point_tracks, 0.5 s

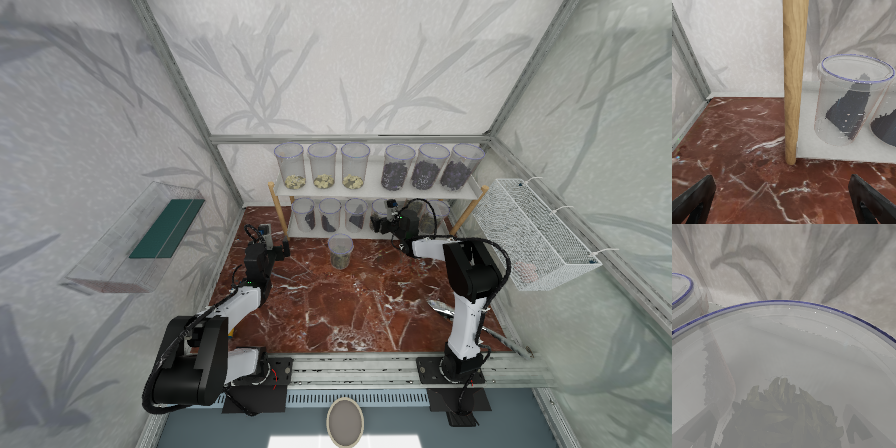R 203 -38 919, -40 -49 77, 91 -32 27, 88. L -241 57 776, -4 -58 82, 100 -3 3, 93. Camera 802, 0 -64 -77
0: (397.4, 228.9, 0.826)
1: (370.3, 219.3, 0.904)
2: (390.4, 212.0, 0.934)
10: (265.9, 261.4, 0.678)
11: (288.2, 238.2, 0.777)
12: (258.6, 239.2, 0.774)

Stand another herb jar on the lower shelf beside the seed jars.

0: (397.4, 228.8, 0.826)
1: (369.8, 219.4, 0.904)
2: (391.0, 211.8, 0.935)
10: (265.8, 261.4, 0.678)
11: (288.3, 238.2, 0.777)
12: (258.5, 239.2, 0.774)
